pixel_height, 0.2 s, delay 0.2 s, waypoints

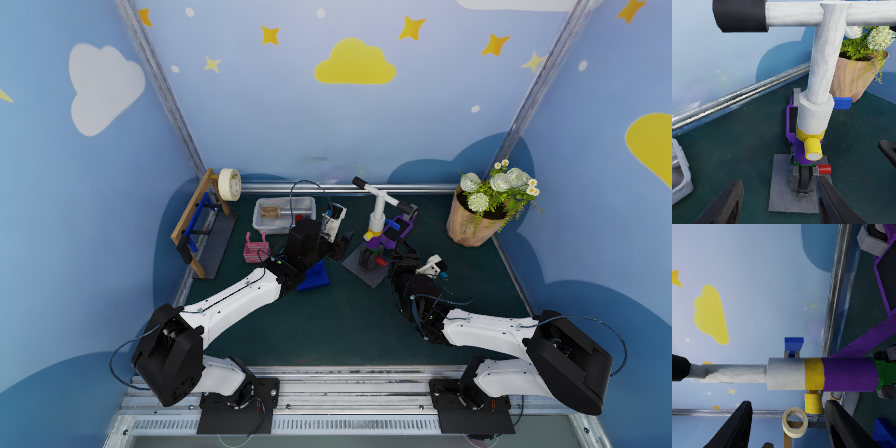R 178 639 462, -6 -1 100, -1 100 1, 50. L 22 607 497, 57 29 76, 80 -1 -60, 54. Camera 870, 0 76 65, 100 0 0

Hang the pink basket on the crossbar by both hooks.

R399251221498501499501 L325240232501495499501
